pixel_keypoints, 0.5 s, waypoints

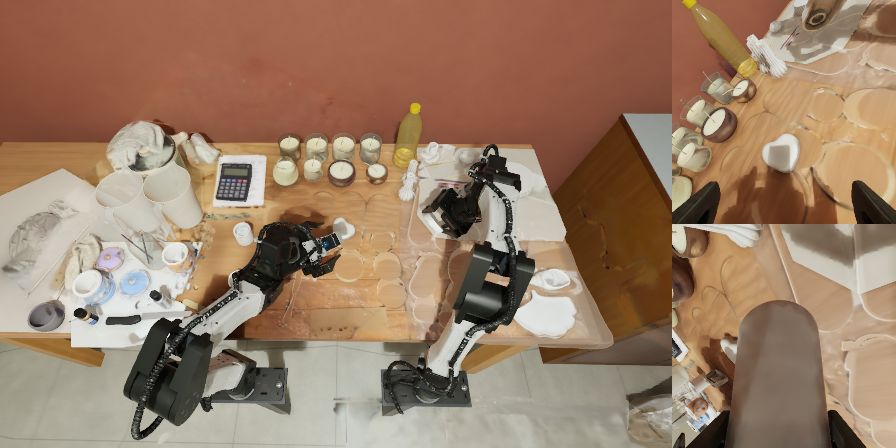R 255 -12 935, -44 22 87, 66 74 14, 61. L -20 44 907, 67 -33 67, 44 90 -1, 87. Camera 948, -1 -52 -86

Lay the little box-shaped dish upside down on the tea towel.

R656478514615482524632508516 L448547480489559496469499507
